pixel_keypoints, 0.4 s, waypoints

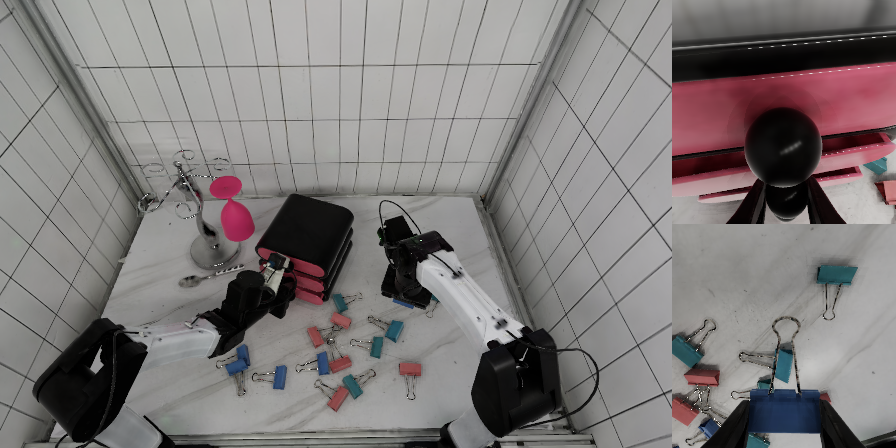R 159 166 846, 9 48 87, 93 28 -25, 49. L -122 148 922, 44 -27 85, 87 38 -33, 30. Camera 901, 0 -65 -76

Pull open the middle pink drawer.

R573580500564606494574610506 L415640483447610495440605484
